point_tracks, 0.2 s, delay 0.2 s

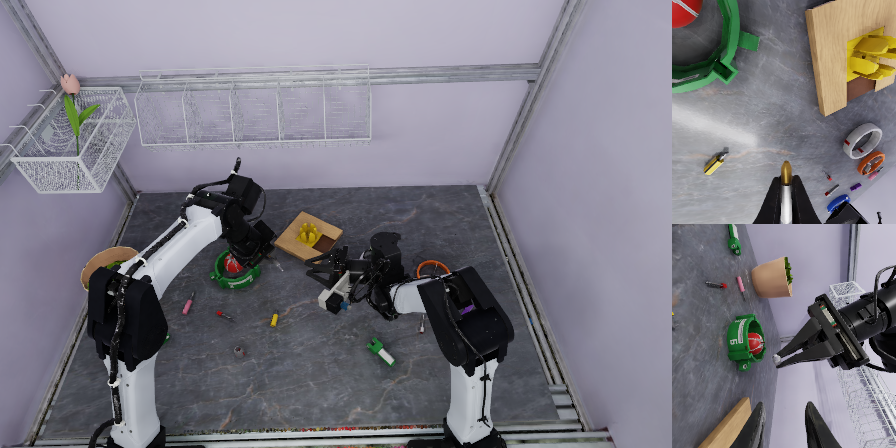R -59 101 878, -98 -5 18, -8 -78 -62, 30. L -157 82 919, 35 47 81, 70 -71 11, 10. Camera 888, -1 -63 -78
0: (362.0, 271.4, 0.857)
1: (311.6, 275.4, 0.894)
2: (309.1, 260.1, 0.863)
10: (244.1, 235.9, 0.821)
11: (275.6, 253.7, 0.920)
12: (266.8, 262.5, 0.917)

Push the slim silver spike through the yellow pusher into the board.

0: (362.0, 271.3, 0.857)
1: (311.6, 275.3, 0.894)
2: (309.1, 260.1, 0.863)
10: (243.9, 234.0, 0.810)
11: (276.4, 251.1, 0.909)
12: (270.6, 257.3, 0.908)
